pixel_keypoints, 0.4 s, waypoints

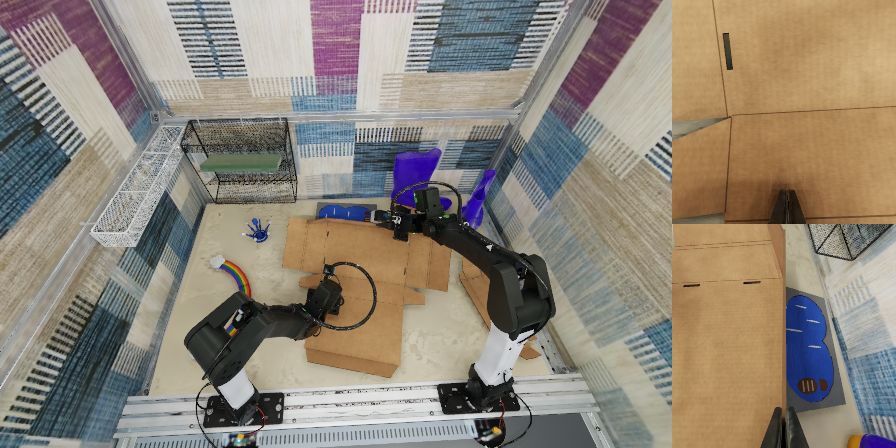R 142 0 911, -70 2 72, 14 -98 16, 3. L -23 220 930, 18 -15 97, 97 17 -15, 0. Camera 878, -1 -63 -77

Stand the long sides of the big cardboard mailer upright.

R579515410543503420544497413 L485625507495603507489601507
